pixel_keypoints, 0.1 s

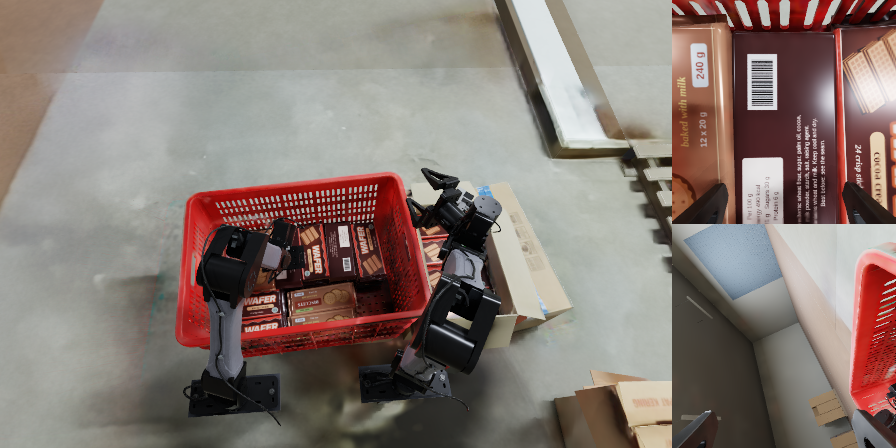R 200 -88 919, -54 -68 50, -26 70 66, 92. L -157 107 1183, -1 8 100, 99 -10 2, 81. Camera 1294, -1 -47 -88

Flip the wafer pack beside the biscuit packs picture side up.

R616496500593416497572473503 L444553500464551500435556500
